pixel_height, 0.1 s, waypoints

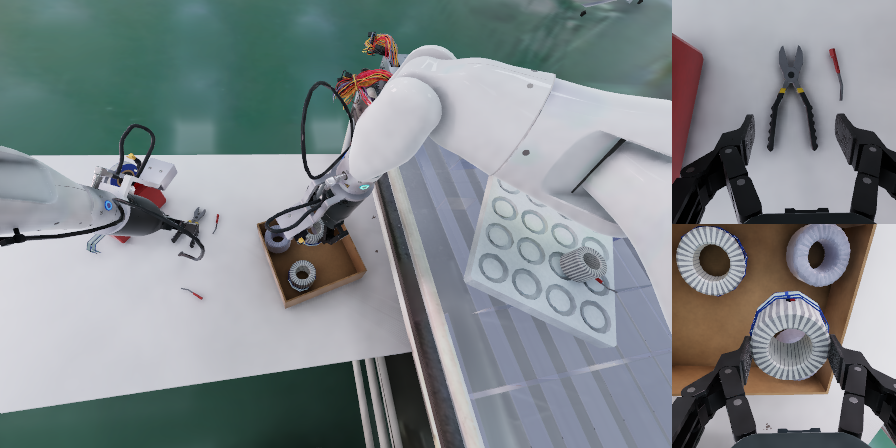R 43 600 311, -16 98 14, -55 -21 81, 62. L -264 654 325, 10 91 40, 97 0 -24, 66. Camera 717, 14 87 47, 99 -15 0

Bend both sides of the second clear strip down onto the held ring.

R313237083499500499483 L181224062500501500501
